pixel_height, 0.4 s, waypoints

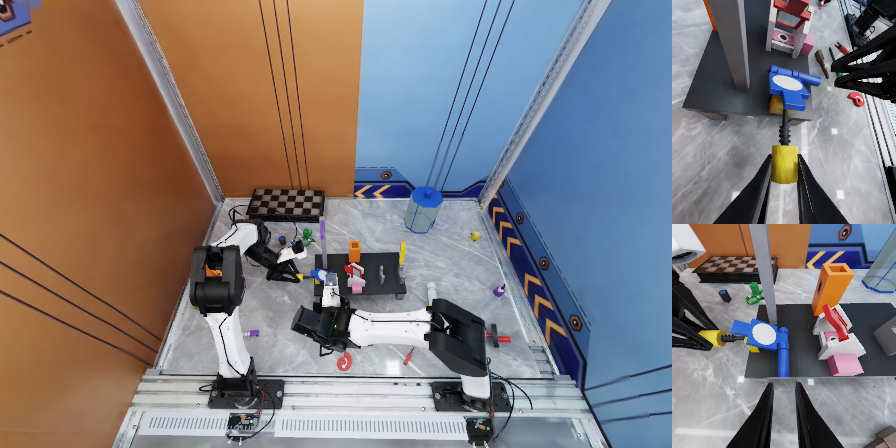R -19 793 376, -1 53 85, 100 0 2, 22. L -136 810 451, 71 67 -21, 2 -31 -95, 24. Camera 897, -1 77 64, 100 1 0

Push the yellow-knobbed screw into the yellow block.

R332296104500500500499 L297277089500499500476
